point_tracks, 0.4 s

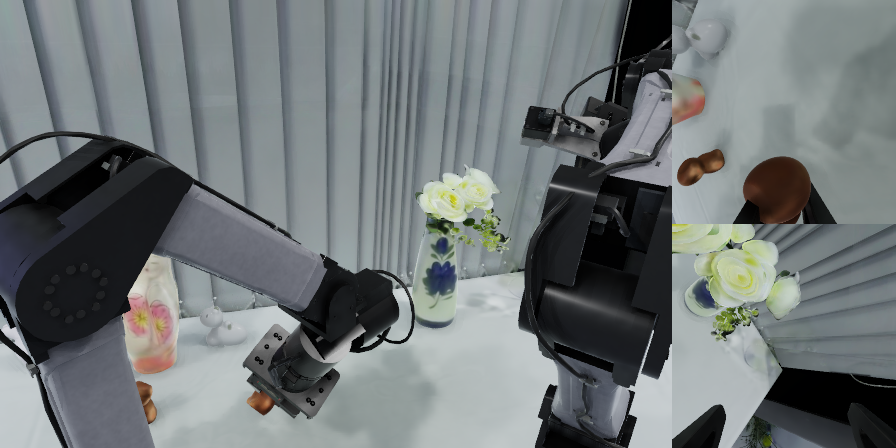R 310 -73 715, -20 14 97, 30 -93 20, 90. L -81 215 699, -37 53 76, 79 62 -4, 25. Camera 560, 0 -90 -43
0: (638.2, 142.9, 0.598)
1: (561.5, 207.5, 0.704)
2: (580.0, 131.1, 0.725)
10: (303.1, 359.8, 0.607)
11: (286.6, 402.2, 0.698)
12: (259.0, 380.1, 0.700)

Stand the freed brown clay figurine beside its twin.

0: (638.2, 143.0, 0.598)
1: (561.5, 208.1, 0.704)
2: (580.2, 130.7, 0.726)
10: (283.2, 358.5, 0.613)
11: (264.6, 373.3, 0.719)
12: (237.5, 365.2, 0.707)
